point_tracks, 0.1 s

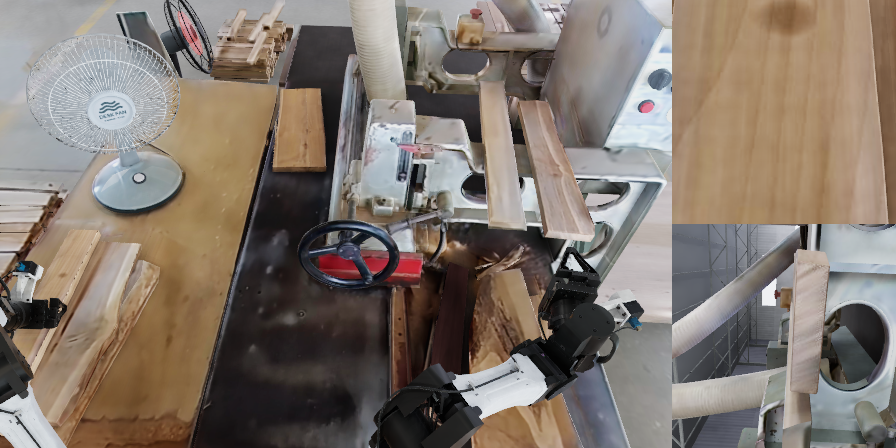R 419 79 886, 22 -74 64, 4 66 75, 81. L -688 200 1146, 0 4 100, 100 4 -1, 80. Camera 1019, 0 -69 -73
0: (570.3, 324.1, 0.810)
1: (573.4, 250.1, 0.848)
2: (556.0, 282.8, 0.924)
10: (11.5, 315.8, 1.026)
11: (66.8, 309.1, 1.145)
12: (24.6, 307.4, 1.146)

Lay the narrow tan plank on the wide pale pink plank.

0: (569.6, 325.4, 0.814)
1: (573.3, 252.5, 0.856)
2: (554.0, 285.7, 0.930)
10: (14.5, 319.2, 1.029)
11: (66.0, 313.4, 1.147)
12: (33.5, 312.4, 1.150)
